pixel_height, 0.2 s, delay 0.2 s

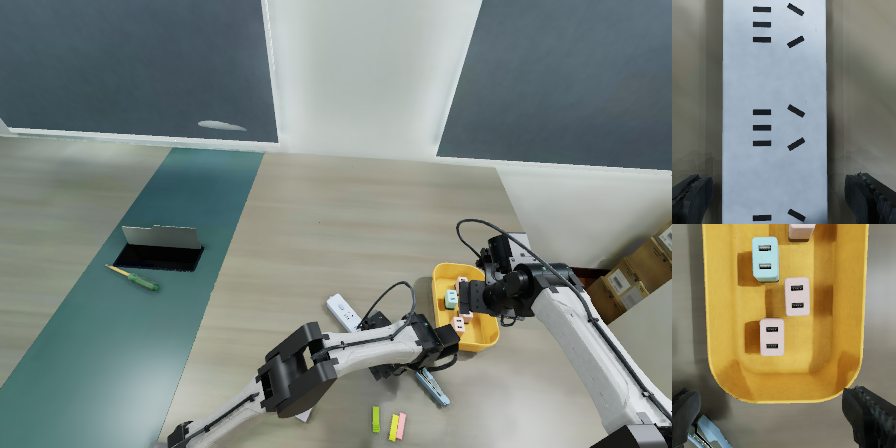R 346 657 376, 4 94 35, 99 0 -12, 69. L 132 812 332, -24 88 40, 80 -6 60, 62. Camera 838, 2 73 69, 100 -3 0

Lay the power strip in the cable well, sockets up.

R480305181500500500501 L378351026500500500460
